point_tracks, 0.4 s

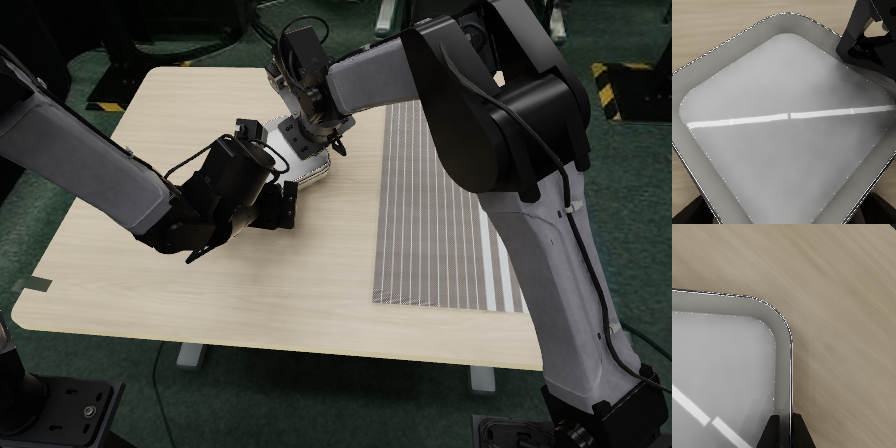R -39 -146 788, -14 2 99, 80 -59 12, 8. L -113 -52 737, 18 -27 95, 98 13 -15, 92. Camera 567, -5 -61 -79
0: (320.0, 119.1, 0.669)
1: (305.7, 141.1, 0.786)
2: (319.4, 131.5, 0.789)
10: (233.6, 209.5, 0.624)
11: (298.1, 195.2, 0.729)
12: (229.3, 186.7, 0.746)

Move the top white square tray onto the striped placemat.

0: (333.4, 91.1, 0.644)
1: (301.3, 123.9, 0.751)
2: (312.0, 119.9, 0.758)
10: (233.3, 208.6, 0.625)
11: (298.1, 194.7, 0.729)
12: (229.5, 186.1, 0.747)
